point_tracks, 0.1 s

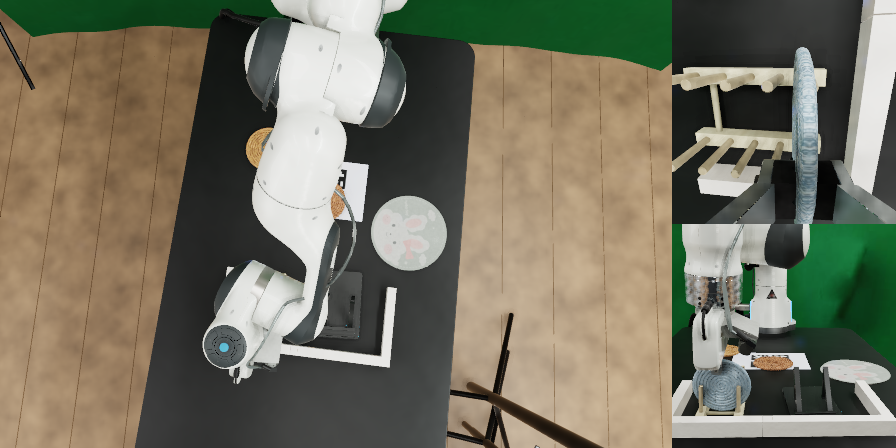R -174 207 1119, 2 6 100, -14 99 -6, 6. Camera 1242, 0 -17 -99
0: (242.4, 330.1, 0.999)
1: (254.4, 315.9, 1.120)
2: (252.6, 328.4, 1.118)

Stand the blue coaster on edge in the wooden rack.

0: (242.4, 330.1, 0.999)
1: (254.9, 312.9, 1.120)
2: (252.2, 331.3, 1.118)
